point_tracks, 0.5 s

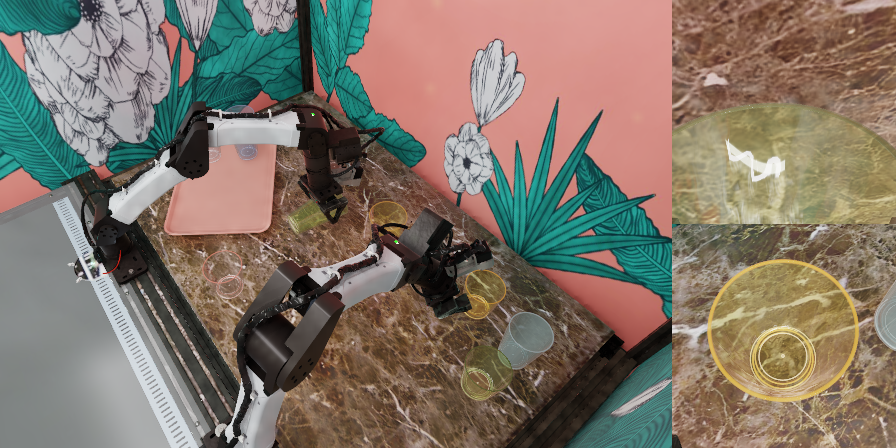R 242 127 876, 69 35 63, 18 76 -62, 91. L -28 -37 1104, 9 70 71, 52 58 -63, 91. Camera 873, 0 -63 -78
0: (423.4, 270.5, 0.800)
1: (448.1, 264.8, 0.910)
2: (467.7, 312.2, 0.842)
10: (318.9, 171.9, 1.019)
11: (336.1, 221.9, 1.069)
12: (314.0, 197.4, 1.139)

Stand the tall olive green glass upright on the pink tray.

0: (423.4, 270.5, 0.800)
1: (448.0, 264.6, 0.911)
2: (467.8, 312.5, 0.841)
10: (316.9, 172.0, 1.021)
11: (328.2, 219.3, 1.078)
12: (313.2, 202.3, 1.128)
